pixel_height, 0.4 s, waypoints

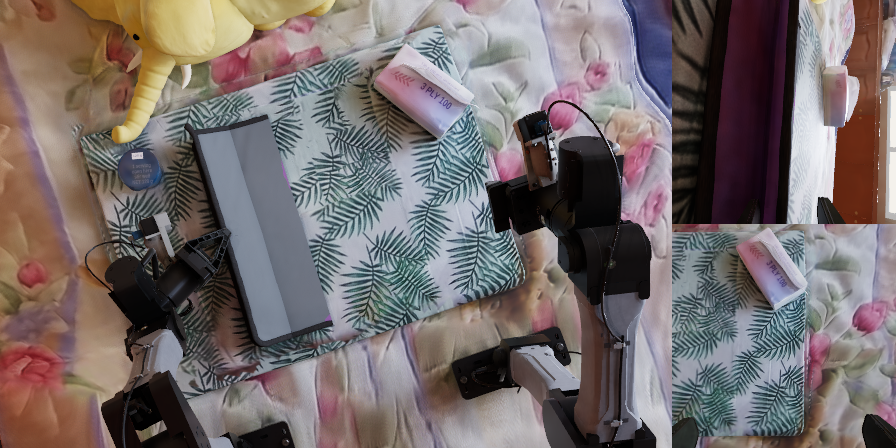R 258 995 161, -17 87 47, 95 1 32, 92. L -188 1261 101, 60 36 71, 32 -93 20, 34. Camera 1329, 0 100 10, 100 0 0

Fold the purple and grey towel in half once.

R523178334 L209229154498501532505
